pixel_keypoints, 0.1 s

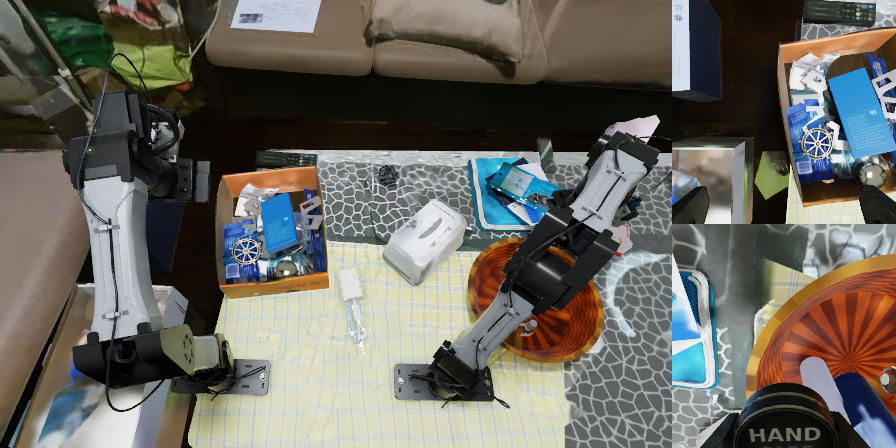R 466 21 852, 4 53 85, 7 84 -53, 54. L -278 -68 737, 1 5 100, 100 1 -1, 92. Camera 899, -1 -52 -86

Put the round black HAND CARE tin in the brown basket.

R768487454734516456741555464
